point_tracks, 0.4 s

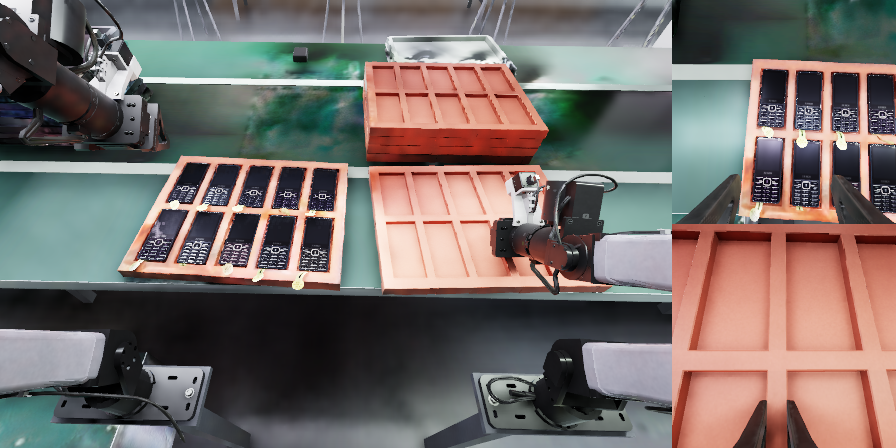R 326 15 646, -2 -12 99, 100 -2 2, 15. L -307 -131 513, 0 9 100, 100 2 0, 65. Camera 544, 0 -62 -78
0: (537.4, 242.4, 0.527)
1: (490.5, 231.7, 0.646)
2: (507.8, 231.4, 0.646)
10: (83.2, 107.7, 0.393)
11: (169.2, 141.7, 0.513)
12: (115.4, 140.9, 0.513)

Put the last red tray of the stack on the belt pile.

0: (559.9, 218.6, 0.474)
1: (508.5, 209.8, 0.593)
2: (519.3, 209.7, 0.593)
10: (83.0, 107.6, 0.393)
11: (169.2, 141.6, 0.512)
12: (115.2, 140.9, 0.513)
